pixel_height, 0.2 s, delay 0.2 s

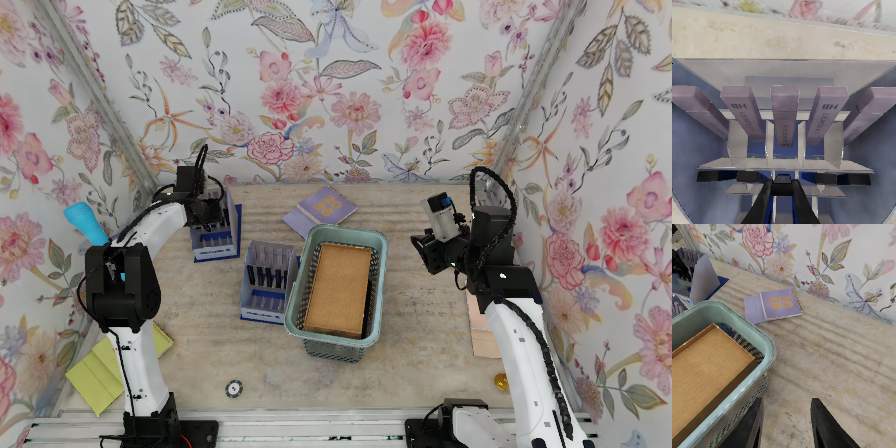R 176 600 450, -43 51 75, 87 0 50, 34. L -376 781 668, -10 82 57, 99 1 17, 13. Camera 884, -1 78 63, 100 1 0

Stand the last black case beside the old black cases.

R422237284500500500501 L209215105500500500515
